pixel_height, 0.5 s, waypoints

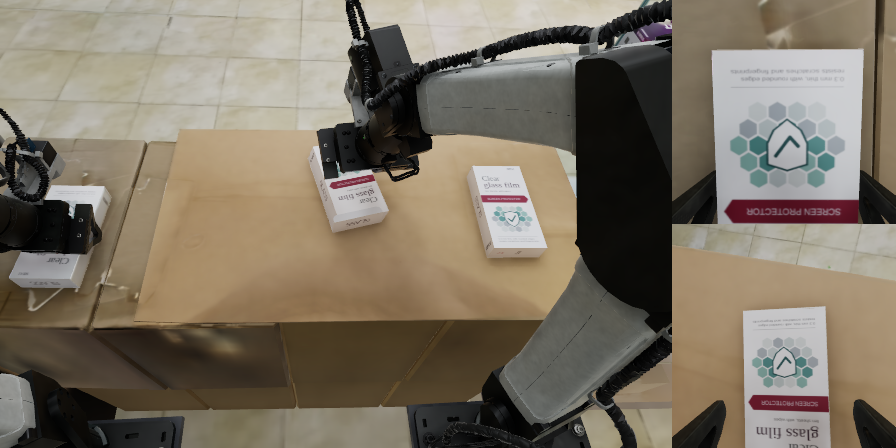R 51 487 438, -21 87 44, 96 10 26, 93. L -379 538 325, 0 92 40, 100 0 0, 93. Camera 558, 3 84 55, 100 -4 0

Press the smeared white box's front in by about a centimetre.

R356161070500500500501 L038210081500498503491
